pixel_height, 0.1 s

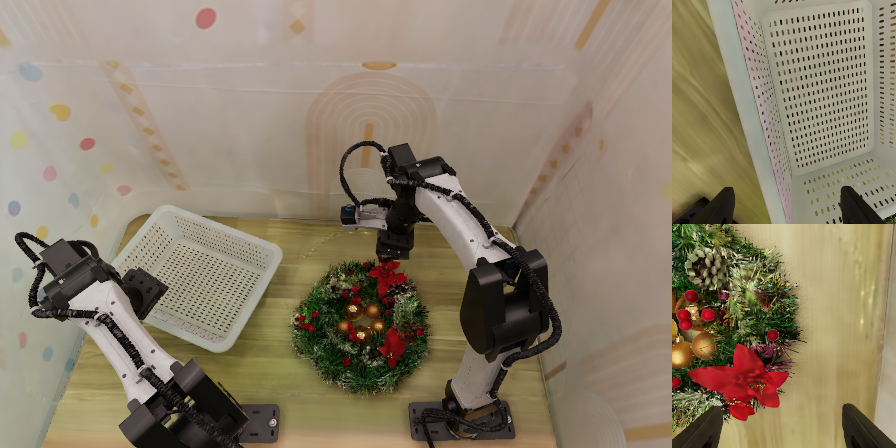R 95 753 451, -23 97 5, 10 -3 99, 73. L -365 731 301, -3 95 32, 54 -26 80, 66. Camera 909, -1 83 55, 100 1 0

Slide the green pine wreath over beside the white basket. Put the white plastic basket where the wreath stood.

R373253135495479504499 L147310173505489496499
